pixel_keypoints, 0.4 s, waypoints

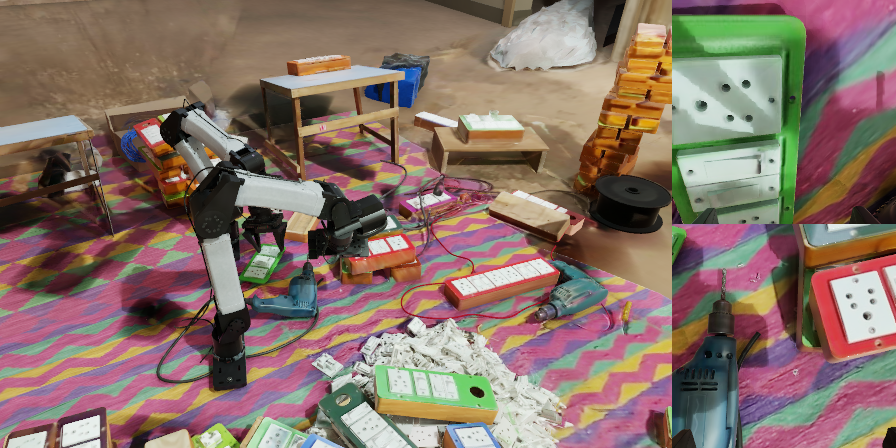R 3 67 1284, -4 32 95, 100 -3 5, 94. L -184 66 1467, 18 90 40, 95 -6 -30, 66. Camera 906, 0 -84 -54

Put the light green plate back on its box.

R515518488483521490532517497 L423475501447532503422534501
